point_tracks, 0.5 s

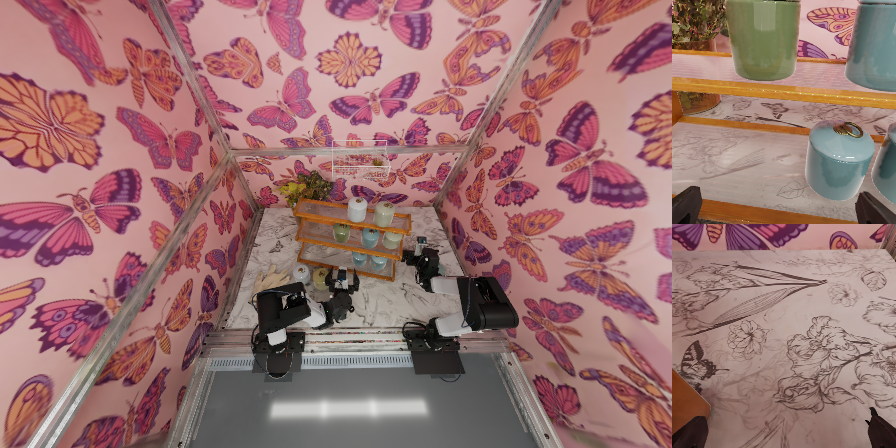R 385 129 938, 7 -41 91, 100 2 -7, 94. L 32 204 819, 12 -71 69, 99 8 -8, 93. Camera 893, -1 -63 -77
0: (421.4, 264.6, 0.829)
1: (401.5, 249.6, 0.941)
2: (425.0, 250.3, 0.934)
10: (340.7, 298.1, 0.736)
11: (356.4, 272.3, 0.814)
12: (330.5, 269.6, 0.824)

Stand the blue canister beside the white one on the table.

0: (421.4, 264.6, 0.829)
1: (401.5, 249.5, 0.941)
2: (425.0, 250.3, 0.934)
10: (347.2, 292.8, 0.780)
11: (365.3, 272.2, 0.856)
12: (341.0, 266.0, 0.875)
